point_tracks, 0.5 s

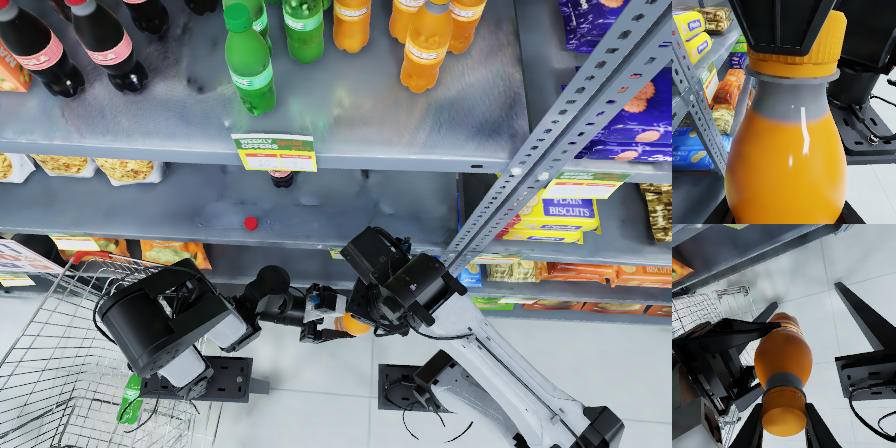R 56 152 753, -20 33 92, 91 41 5, 29. L 29 184 841, 95 21 22, -10 91 -40, 53. Camera 910, 0 -37 -93
0: (390.5, 300.6, 0.643)
1: (355.5, 307.0, 0.752)
2: (381.1, 318.3, 0.755)
10: (289.8, 310.0, 0.814)
11: (349.2, 339.5, 0.826)
12: (352.7, 301.5, 0.855)

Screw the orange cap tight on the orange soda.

0: (390.6, 298.6, 0.644)
1: (358.8, 306.7, 0.754)
2: (377.8, 315.2, 0.755)
10: (290.4, 307.3, 0.816)
11: (351.2, 329.6, 0.832)
12: (352.4, 298.5, 0.855)
